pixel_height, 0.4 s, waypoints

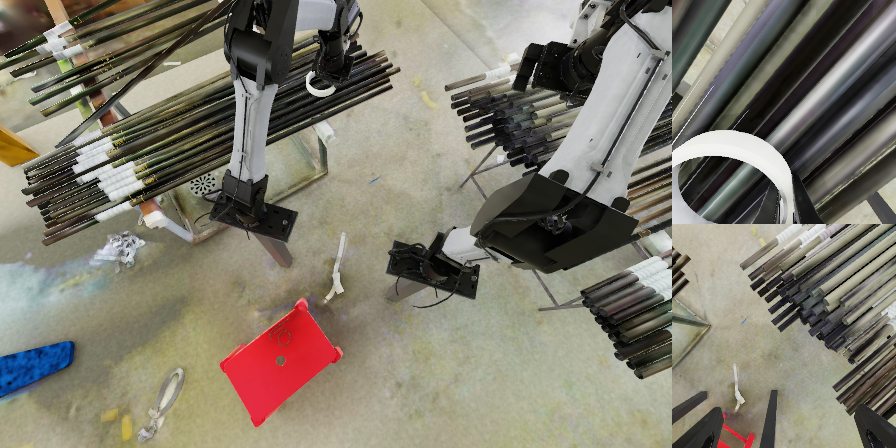R 365 411 394, 14 89 43, 96 -1 -30, 95. L -2 688 683, 5 99 17, 95 1 -30, 10. Camera 712, 0 94 34, 100 0 0

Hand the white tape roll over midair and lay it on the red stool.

R533092289504500507459 L337080045500499494490
